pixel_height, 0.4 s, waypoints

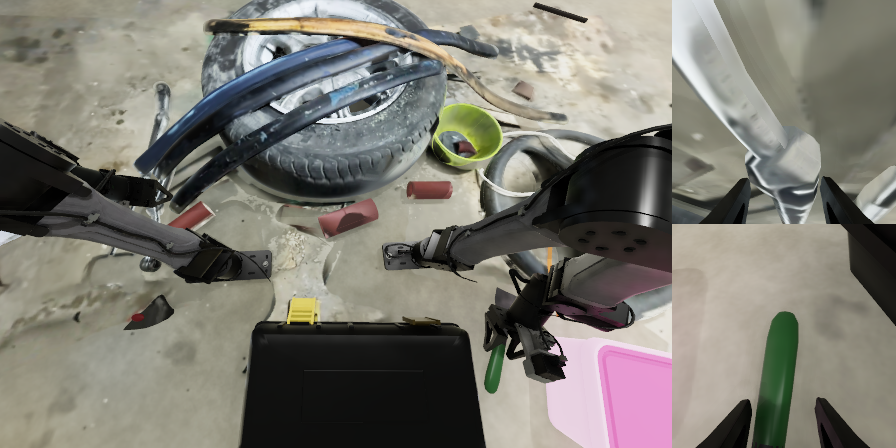R 392 543 -124, -22 63 -75, -94 7 33, 49. L -455 550 245, 16 96 25, -98 12 15, 54. Camera 568, 4 95 30, 100 -4 0

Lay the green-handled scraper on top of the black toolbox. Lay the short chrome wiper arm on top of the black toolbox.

R500351015501499495458 L160194010503499502460
